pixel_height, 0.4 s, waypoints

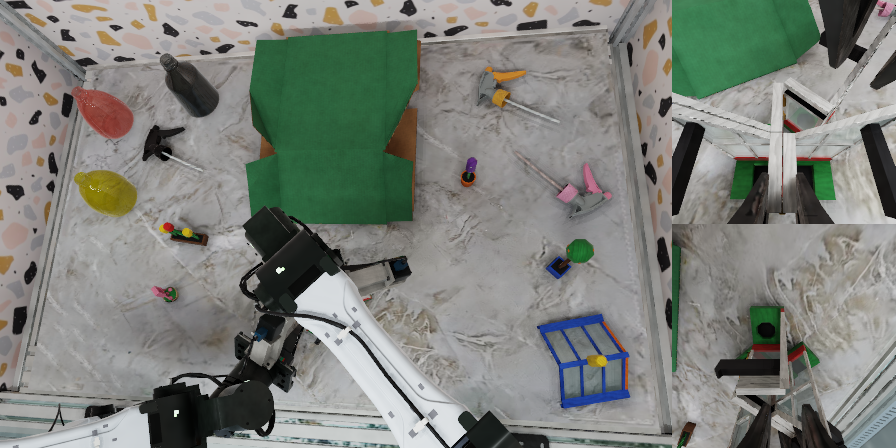R -121 703 85, 0 100 0, 30 0 -95, 23. L -198 746 51, 44 54 72, 85 1 -52, 18. Camera 844, -17 95 27, 98 17 0

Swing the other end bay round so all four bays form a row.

R341298124501500500499 L295324098500500500482
